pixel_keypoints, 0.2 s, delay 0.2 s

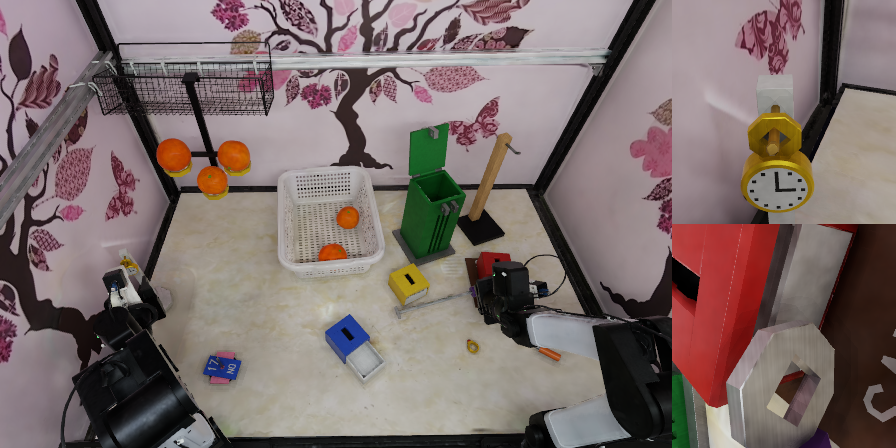R 357 159 943, 6 -11 99, 23 97 9, 24. L -434 132 833, -40 -60 69, 92 -28 28, 45. Camera 873, -1 -65 -76

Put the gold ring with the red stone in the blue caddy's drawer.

R664621500645592501647603499 L314653460338582476304599487
